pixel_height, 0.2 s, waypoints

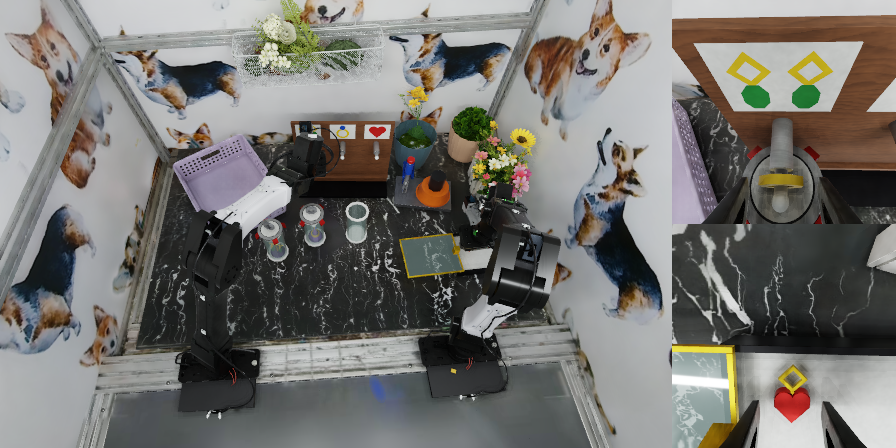R 365 934 503, -7 98 21, 99 4 14, 42. L -96 780 710, 1 52 85, 100 0 -1, 47. Camera 977, -2 85 52, 100 2 0

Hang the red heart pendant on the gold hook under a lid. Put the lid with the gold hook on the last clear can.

R469245037498501500499 L309155191502502499501
